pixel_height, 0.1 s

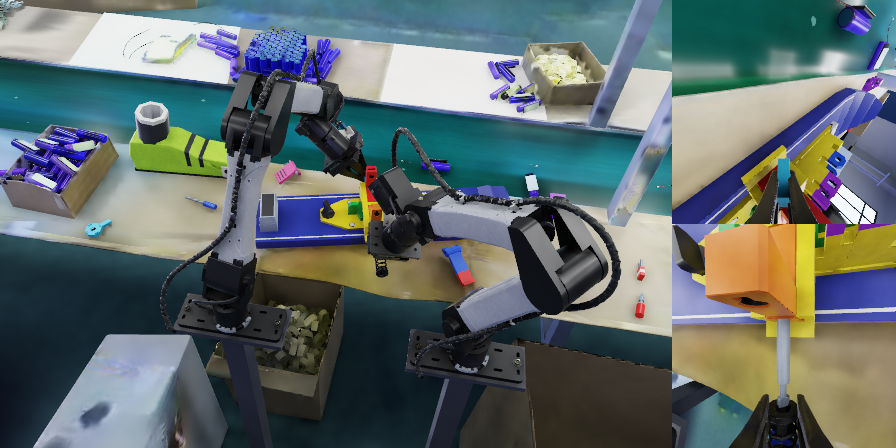R 88 914 748, -26 89 39, 97 25 6, 23. L 69 917 964, 68 70 -20, 72 -69 4, 9. Camera 970, 0 74 67, 100 0 0

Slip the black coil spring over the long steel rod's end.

R381251055500500500477 L367177053500500500491
